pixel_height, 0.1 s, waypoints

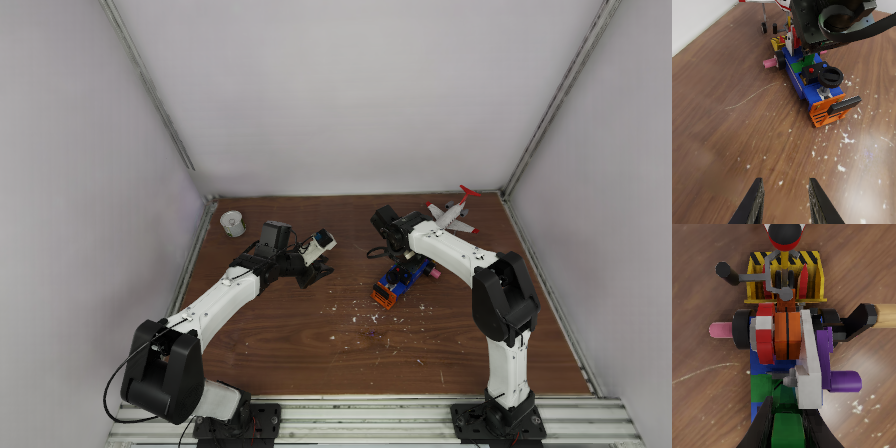R 185 785 501, 29 91 31, 72 1 -69, 22. L -52 710 443, 71 61 35, 44 0 -90, 33. Camera 879, -3 77 64, 100 4 0

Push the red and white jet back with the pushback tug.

R414255093499501500492 L327266168500501500501
